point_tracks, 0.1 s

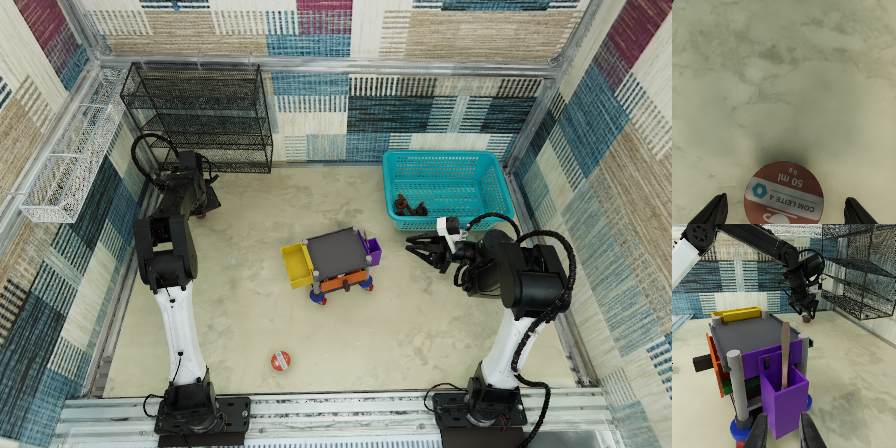R 181 48 966, -99 -15 7, 17 -80 58, 20. L -400 -43 1175, -23 22 95, 86 -41 31, 67. Camera 982, 1 -57 -82
0: (461.9, 252.1, 0.957)
1: (411.0, 251.0, 0.955)
2: (411.9, 237.3, 0.977)
10: (194.8, 197.9, 1.062)
11: (213.1, 203.4, 1.189)
12: (184.4, 215.3, 1.162)

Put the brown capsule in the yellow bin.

10: (194.7, 198.5, 1.069)
11: (212.8, 203.9, 1.197)
12: (184.2, 215.9, 1.170)
